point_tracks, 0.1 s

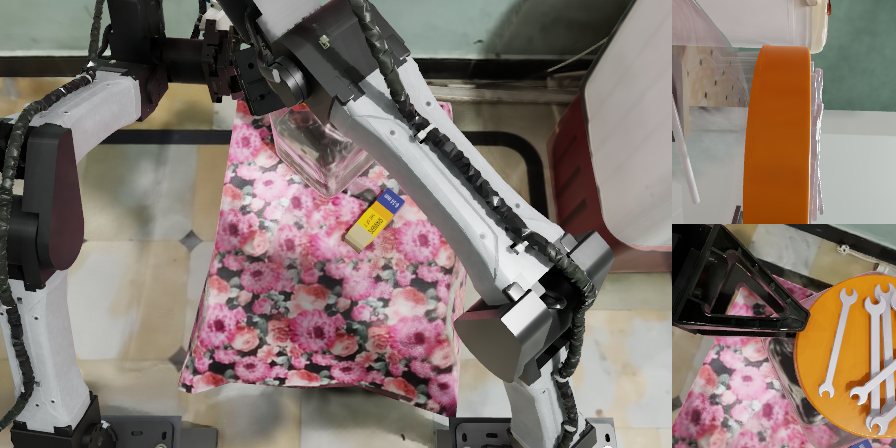R -56 -168 668, -17 -21 96, 94 -34 9, 64. L -77 -206 787, 100 4 4, 5 -32 -95, 37. Camera 919, -1 -32 -95
0: (297.4, 68.0, 0.553)
1: (249.4, 84.0, 0.664)
2: (320.8, 60.1, 0.672)
10: (184.3, 61.3, 0.782)
11: (276.1, 53.6, 0.760)
12: (277.8, 78.4, 0.814)

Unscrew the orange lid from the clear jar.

0: (299.2, 67.2, 0.548)
1: (250.7, 82.9, 0.660)
2: (321.4, 58.8, 0.667)
10: (185.2, 64.6, 0.785)
11: (277.0, 55.9, 0.765)
12: (278.3, 81.1, 0.818)
